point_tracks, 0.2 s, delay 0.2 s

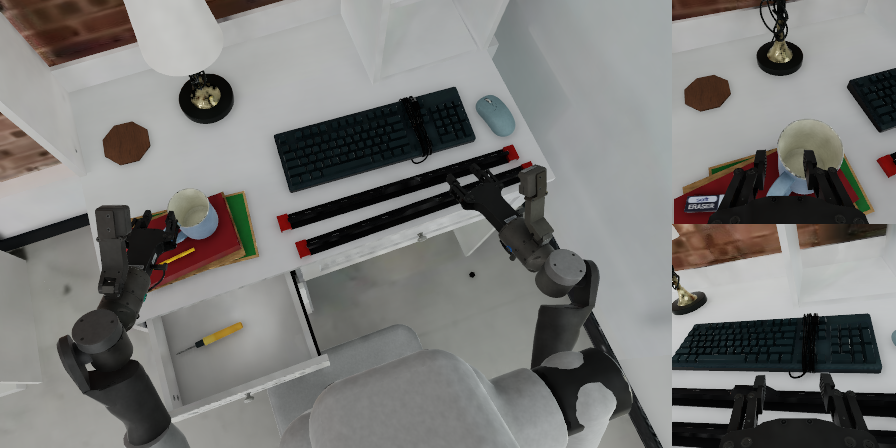R 251 -95 970, -49 -71 51, 87 -38 31, 52. L -318 -12 887, 4 -68 73, 100 4 -1, 35. Camera 1028, 0 -31 -95
0: (504.4, 218.5, 0.909)
1: (449.4, 181.8, 0.959)
2: (478.3, 169.2, 0.981)
10: (137.0, 267.4, 0.799)
11: (174.4, 218.0, 0.886)
12: (144.0, 216.7, 0.887)

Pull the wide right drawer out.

0: (496.7, 241.2, 0.936)
1: (444.7, 203.5, 0.987)
2: (471.7, 193.9, 1.013)
10: (159.5, 250.7, 0.812)
11: (198.7, 208.4, 0.904)
12: (169.9, 205.0, 0.905)
